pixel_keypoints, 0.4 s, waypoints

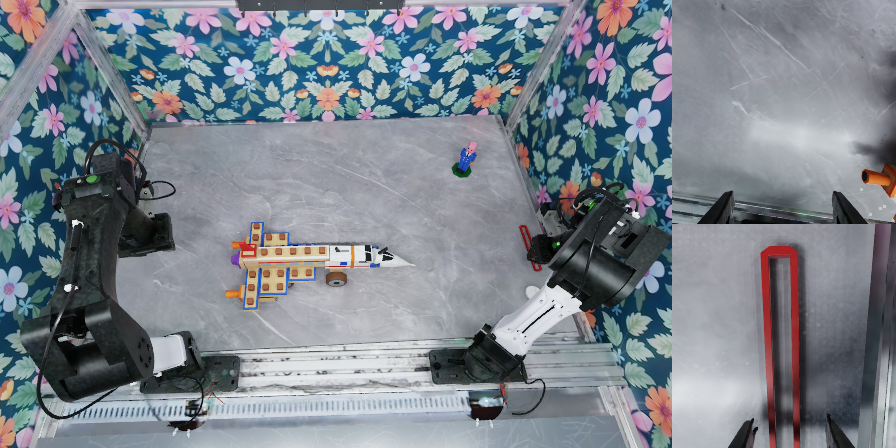R 513 79 952, -2 29 96, 100 -1 3, 42. L -372 51 788, -4 39 92, 98 -16 12, 54. Camera 877, 1 -51 -86

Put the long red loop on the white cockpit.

R727529512689546511710545511 L297503500339532499307541500
